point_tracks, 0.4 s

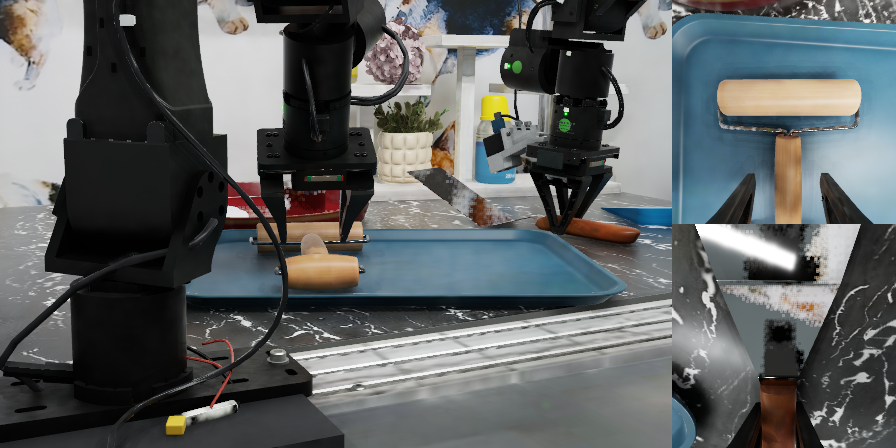R 262 -3 955, -7 97 24, 70 -13 71, 25. L -21 4 777, -4 83 56, 99 -2 10, 52. Camera 187, 0 -98 -18
0: (578.6, 117.2, 0.926)
1: (554.5, 224.1, 0.939)
2: (574.0, 219.3, 0.971)
10: (316.8, 112.3, 0.709)
11: (351.7, 227.4, 0.780)
12: (275.2, 229.2, 0.773)

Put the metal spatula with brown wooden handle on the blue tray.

0: (575.0, 127.0, 0.930)
1: (557.2, 231.9, 0.952)
2: (566.0, 229.6, 0.966)
10: (293.2, 46.7, 0.680)
11: (330.4, 174.0, 0.750)
12: (249.9, 174.3, 0.742)
